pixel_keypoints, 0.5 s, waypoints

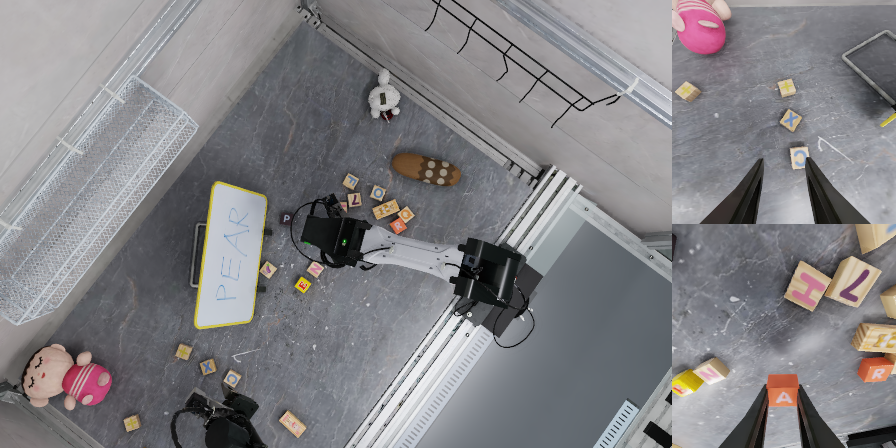R 32 48 1156, 0 8 100, 89 -45 4, 28. L -254 375 1103, -52 -34 78, 61 -79 6, 44. Camera 1210, 0 -8 -100

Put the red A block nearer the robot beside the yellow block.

R489624485483627487496606487 L405810500392740500376772500
